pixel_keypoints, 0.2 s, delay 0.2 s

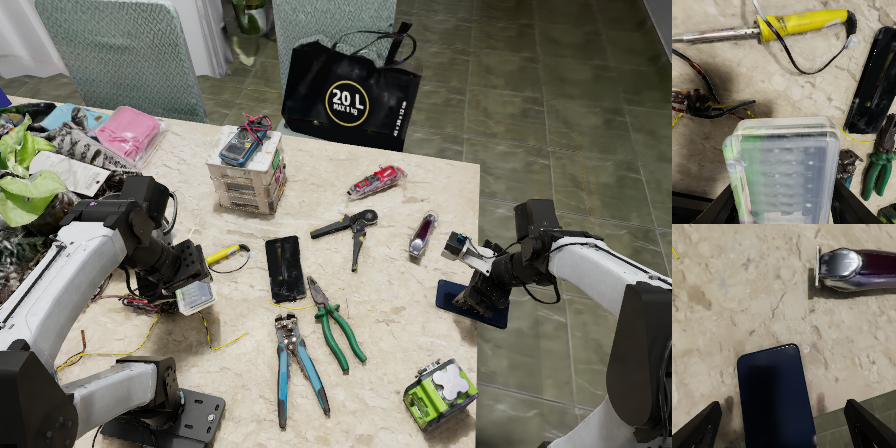R 258 117 809, -41 32 86, 47 -73 50, 92. L -261 111 742, 19 47 86, 90 -43 4, 63. Camera 778, 0 -60 -80

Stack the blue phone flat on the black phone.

R686573502628636486639561499 L320552500368583499346598501
